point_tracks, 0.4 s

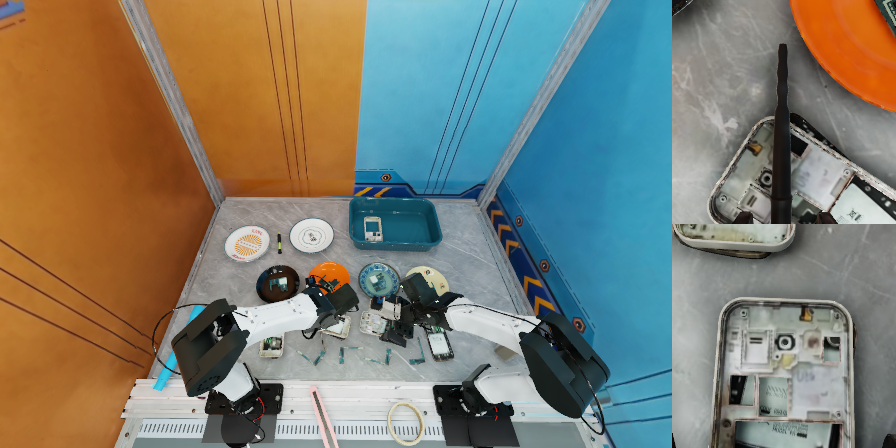R 151 306 847, -55 46 70, 22 -72 66, 91. L -57 285 845, -13 32 94, 95 -22 20, 30. Camera 874, 0 -65 -76
0: (414.3, 314.4, 0.763)
1: (383.1, 341.8, 0.810)
2: (386.9, 307.0, 0.883)
10: (320.2, 316.9, 0.733)
11: (325.2, 314.8, 0.850)
12: (309.4, 319.5, 0.840)

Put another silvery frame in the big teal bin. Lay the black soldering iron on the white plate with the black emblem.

0: (411.1, 315.0, 0.775)
1: (380.6, 341.2, 0.825)
2: (385.5, 306.9, 0.897)
10: (319.7, 318.9, 0.751)
11: (324.7, 317.6, 0.868)
12: (309.1, 322.1, 0.857)
